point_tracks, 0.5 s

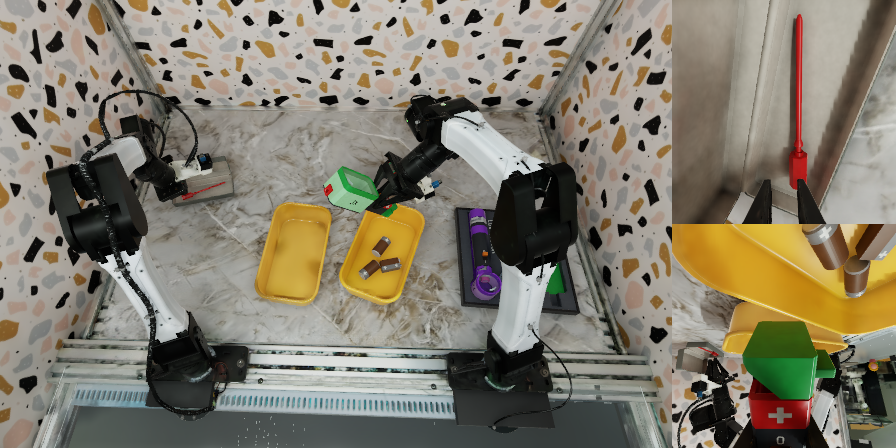R 85 -53 814, -66 56 50, 29 80 -52, 27. L -397 -91 988, 9 22 97, 44 87 -23, 18. Camera 842, -2 -50 -87
0: (419.3, 163.0, 0.754)
1: (372.2, 190.8, 0.826)
2: (379.8, 207.7, 0.802)
10: (157.2, 172.5, 0.871)
11: (184.9, 194.9, 0.984)
12: (179.9, 182.6, 0.992)

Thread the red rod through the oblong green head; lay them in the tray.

0: (419.3, 162.9, 0.754)
1: (373.3, 193.1, 0.823)
2: (378.7, 205.2, 0.805)
10: (159.0, 175.6, 0.877)
11: (186.0, 198.3, 0.988)
12: (181.2, 186.1, 0.997)
